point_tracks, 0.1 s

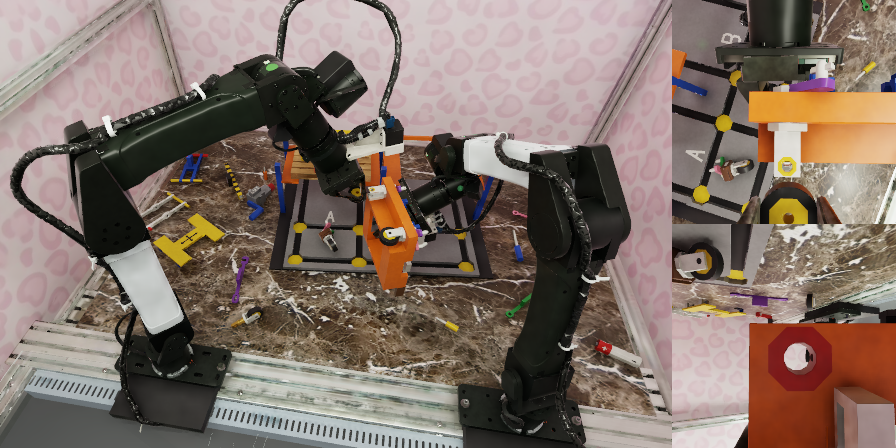R 80 5 796, -85 46 24, 23 74 -64, 31. L 35 -58 700, 48 50 72, 22 73 -65, 31. Camera 746, 0 -67 -74
0: (433.8, 196.6, 0.768)
1: (373.5, 216.9, 0.812)
2: (381.2, 236.4, 0.780)
10: (321.4, 144.5, 0.613)
11: (360.8, 200.2, 0.683)
12: (353.1, 179.8, 0.716)

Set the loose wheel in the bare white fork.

0: (433.8, 196.7, 0.768)
1: (375.8, 222.7, 0.802)
2: (378.8, 230.4, 0.790)
10: (322.0, 145.3, 0.615)
11: (358.8, 194.3, 0.695)
12: (355.8, 186.4, 0.708)
